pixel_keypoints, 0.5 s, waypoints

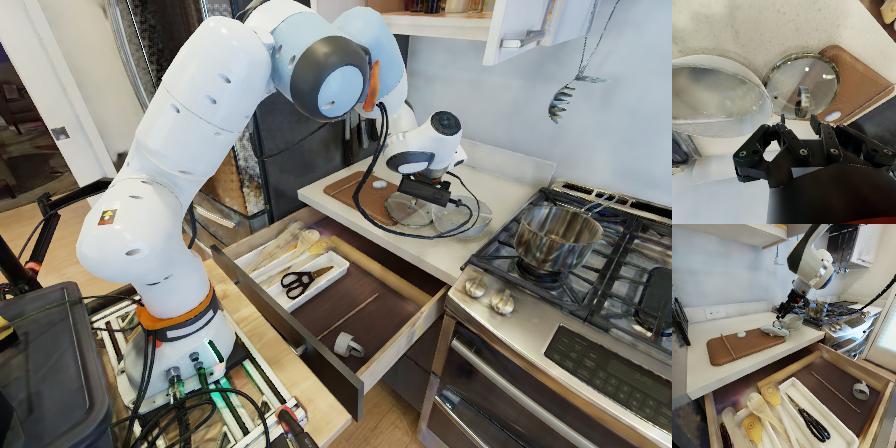R 270 -99 1036, 8 36 93, -91 -36 22, 50. Camera 627, -3 -81 -58

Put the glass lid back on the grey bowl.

R588423499590456501572446499
